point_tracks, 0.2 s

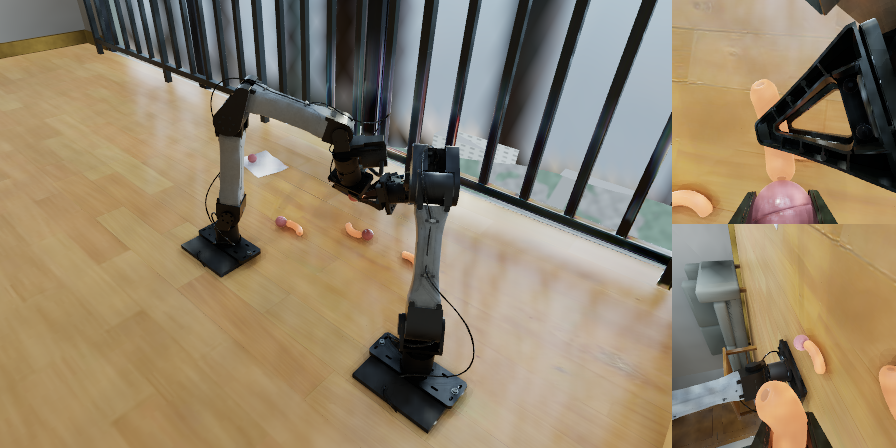R 70 -80 1266, -90 4 43, 25 86 45, 20. L 50 -79 1217, 16 46 87, 82 42 -38, 32. Camera 788, 1 -81 -58
0: (402.0, 192.7, 1.215)
1: (359.2, 189.3, 1.257)
2: (362.5, 201.9, 1.275)
10: (348.2, 169.7, 1.112)
11: (362.7, 198.7, 1.207)
12: (346.5, 191.0, 1.227)

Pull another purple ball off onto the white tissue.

0: (404.3, 192.6, 1.214)
1: (362.7, 192.7, 1.265)
2: (364.5, 199.0, 1.274)
10: (344.0, 160.5, 1.070)
11: (355.5, 188.7, 1.170)
12: (349.1, 185.8, 1.178)
